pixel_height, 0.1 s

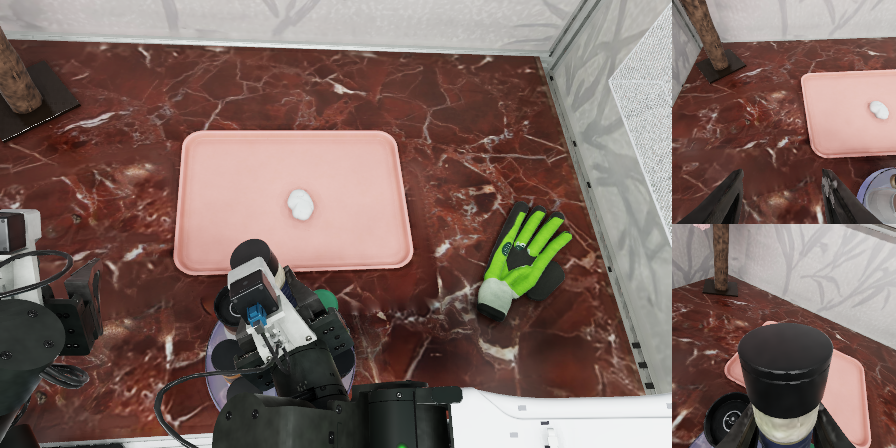R -19 481 161, -33 31 89, 87 -26 42, 37. L -237 492 175, -2 52 86, 100 0 3, 56. Camera 711, 9 89 44, 100 -10 0

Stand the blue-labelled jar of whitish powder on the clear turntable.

R283305252506501516463 L064270219500500500499
